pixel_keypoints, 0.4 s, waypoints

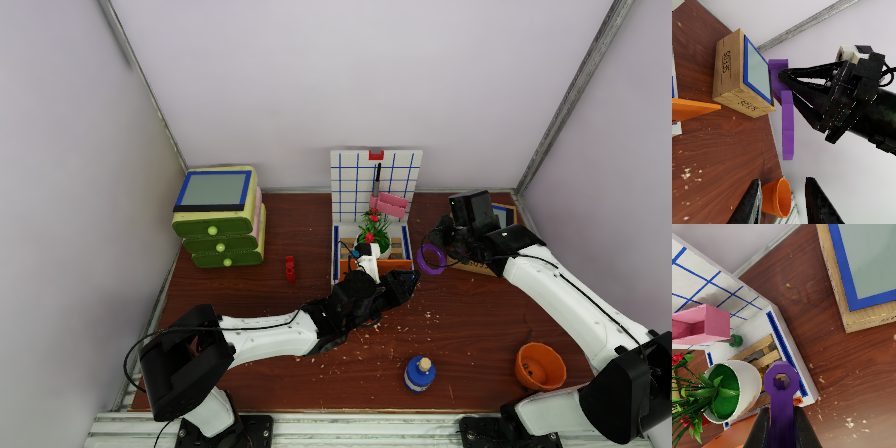R 248 33 818, -8 -2 100, 82 57 8, 14. L 162 117 752, 80 -33 51, 37 -39 -84, 30. Camera 883, -1 -63 -78

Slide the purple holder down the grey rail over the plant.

R626525500600516501607524499 L535615499583574501571581494
